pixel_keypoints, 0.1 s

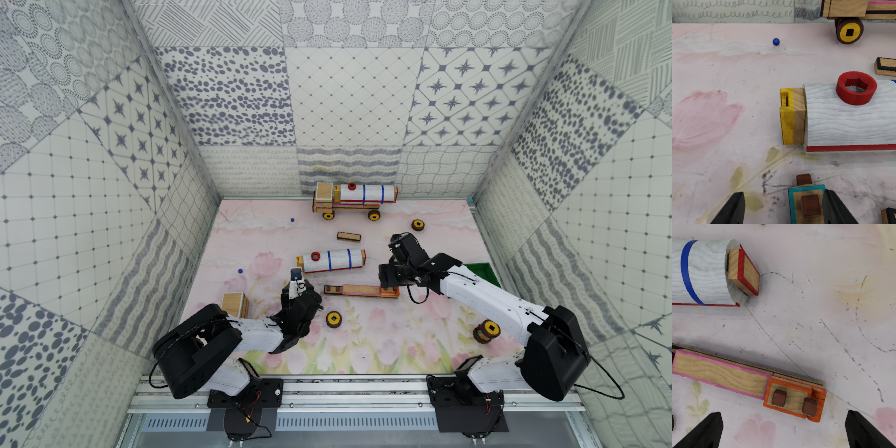R 178 158 852, -17 20 96, 98 -7 19, 75. L -123 198 894, -13 -45 88, 99 -7 11, 48. Camera 894, 0 -63 -78

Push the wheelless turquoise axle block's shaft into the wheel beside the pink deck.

R573574500541578499572573501 L469634503477588499453595495
